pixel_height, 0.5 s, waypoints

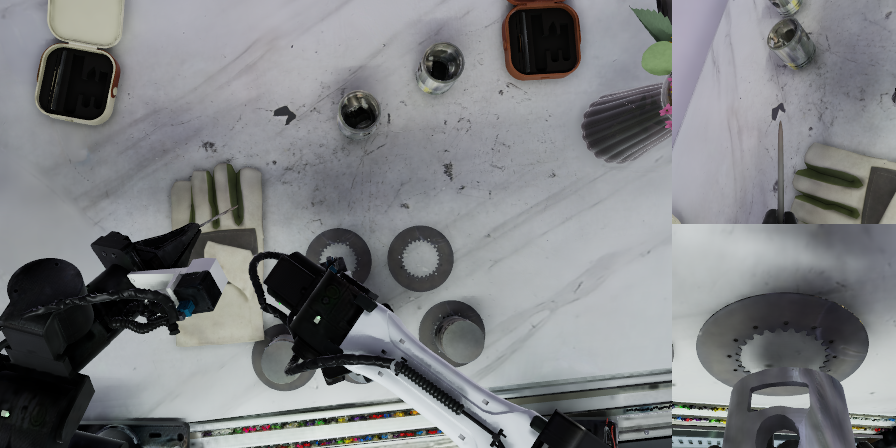R 53 803 -139, 15 91 -38, 94 -2 33, 58. L -153 672 21, 56 55 62, 34 53 -78, 2. Camera 865, 2 100 5, 100 -2 0

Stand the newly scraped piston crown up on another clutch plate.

R361352041501500502459 L189234193500500500498
